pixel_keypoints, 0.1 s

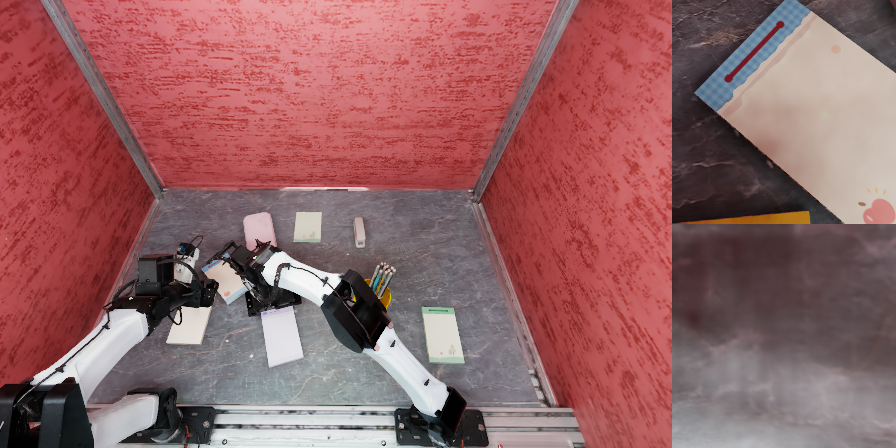R -165 232 920, -2 61 79, 96 -21 19, 93. L -363 159 872, 7 -3 100, 99 11 -7, 92. Camera 882, 1 -63 -78

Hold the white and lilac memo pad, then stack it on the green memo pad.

R435596501420633500462617502 L337607500384594500342586500
